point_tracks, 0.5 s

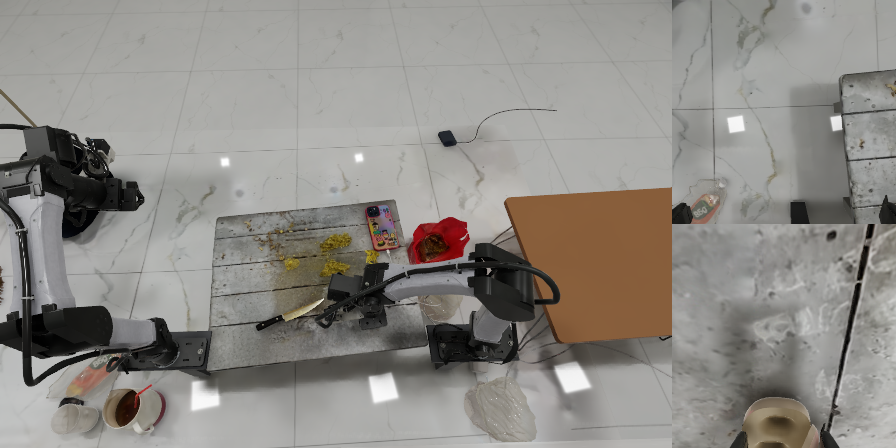R 88 245 931, 3 48 87, -16 -86 48, 33. L -490 -55 791, -1 5 100, 100 -2 1, 92. Camera 956, 0 -51 -86
0: (371.9, 303.3, 0.827)
1: (371.1, 326.4, 0.919)
2: (367.0, 306.5, 0.944)
10: (80.9, 191.9, 0.671)
11: (143.8, 199.2, 0.792)
12: (93.8, 200.1, 0.790)

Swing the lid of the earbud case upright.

0: (373.0, 298.2, 0.832)
1: (370.7, 316.9, 0.931)
2: (368.6, 304.0, 0.947)
10: (80.9, 191.9, 0.671)
11: (143.8, 199.1, 0.792)
12: (93.8, 200.1, 0.790)
